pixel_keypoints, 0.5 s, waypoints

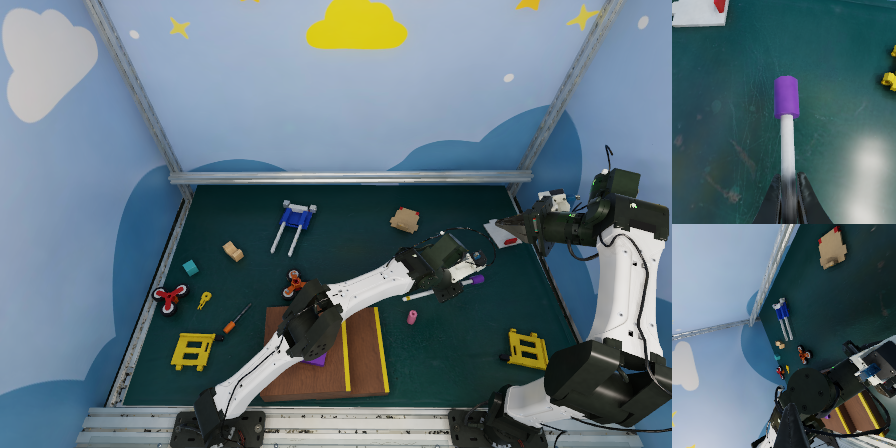R 341 -2 711, -64 -8 76, 39 82 42, 0. L 310 159 905, 62 29 73, 29 77 -56, 10. Camera 892, -1 -63 -78

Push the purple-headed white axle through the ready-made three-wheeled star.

R726504513659491509661502511 L567543473587570481585559475
